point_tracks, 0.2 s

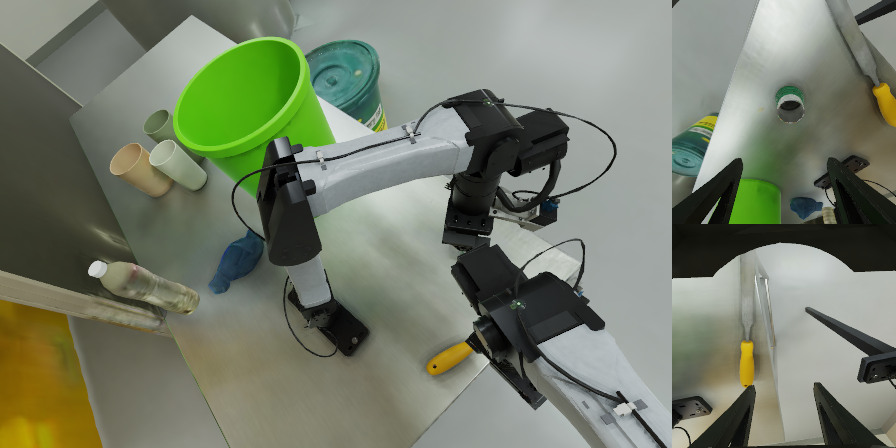R 259 204 505, 35 50 79, 56 57 -60, 63. L 226 0 597, 24 43 87, -26 89 -36, 88. Camera 707, -32 -44 -84
0: (519.3, 345.7, 0.409)
1: (489.5, 341.7, 0.529)
2: (539.1, 387.9, 0.480)
10: (474.7, 188.0, 0.493)
11: (462.9, 252.7, 0.578)
12: (470.8, 196.9, 0.617)

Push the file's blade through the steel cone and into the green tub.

0: (464.3, 344.0, 0.448)
1: (454.1, 331.5, 0.570)
2: (489.3, 378.5, 0.523)
10: (496.5, 207.3, 0.496)
11: (470.7, 264.5, 0.589)
12: (490.2, 211.2, 0.619)
